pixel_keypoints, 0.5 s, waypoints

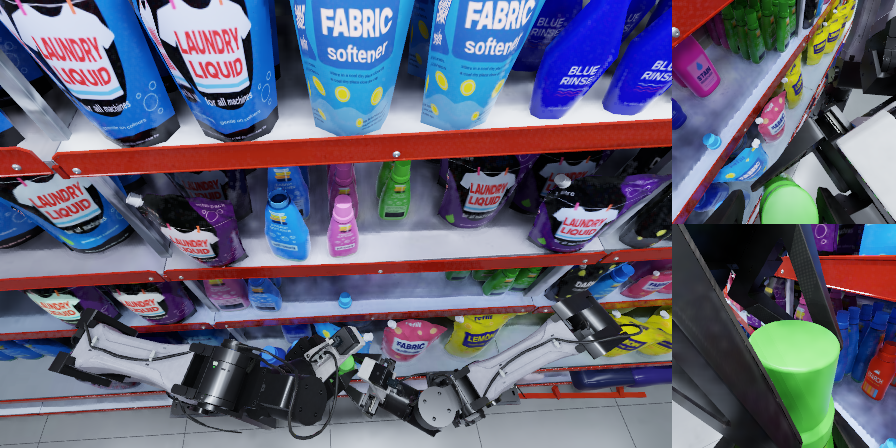R 11 270 688, -88 -38 29, 47 -76 45, 46. L 14 242 643, 68 0 73, 52 70 -48, 49. Camera 969, -3 -54 -84

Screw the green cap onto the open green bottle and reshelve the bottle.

R564761500503720515509704486 L462743492520731504501683495
